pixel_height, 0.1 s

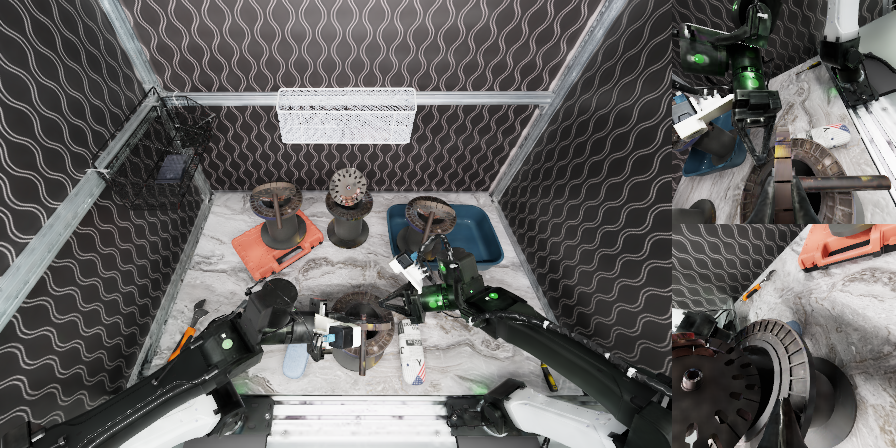R 114 624 264, -89 45 9, 37 58 72, 1. L 37 554 187, 92 36 14, -4 45 -89, 12. Camera 800, 0 78 63, 100 0 0

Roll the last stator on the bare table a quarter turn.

R388310149490503491501 L354324259504513474488
